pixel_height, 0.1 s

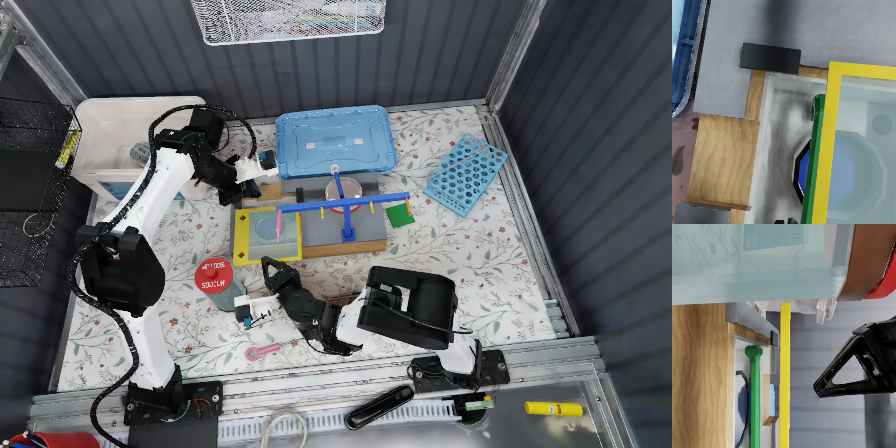R -169 809 330, -60 10 80, 0 -99 12, 5. L -203 783 490, 49 87 12, 23 0 -97, 0. Camera 923, -2 89 46, 100 2 0

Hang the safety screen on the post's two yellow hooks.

R274264123492495500495 L256194141500500500500
